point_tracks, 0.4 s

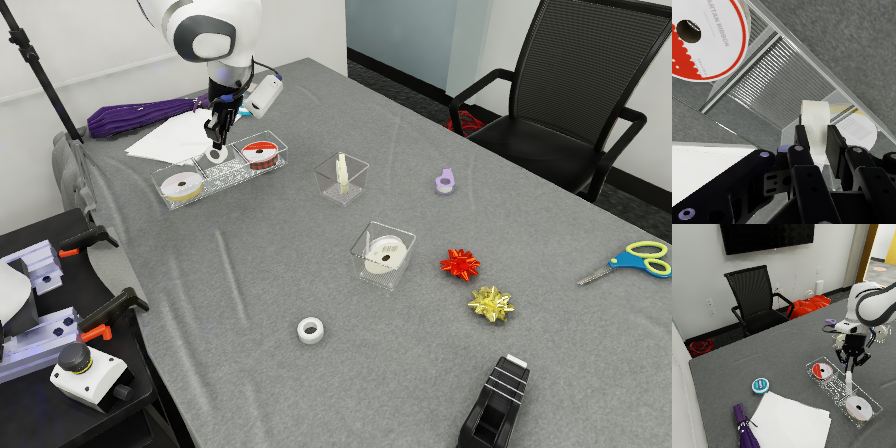R -274 -192 979, -30 65 69, -26 65 -72, 20. Camera 632, -5 -73 -68
0: (225.4, 98.1, 0.895)
1: (223.4, 138.0, 0.993)
2: (215.7, 146.5, 0.964)

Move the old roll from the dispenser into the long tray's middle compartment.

0: (234.4, 92.6, 0.903)
1: (230.9, 134.2, 0.995)
2: (227.2, 138.6, 0.981)
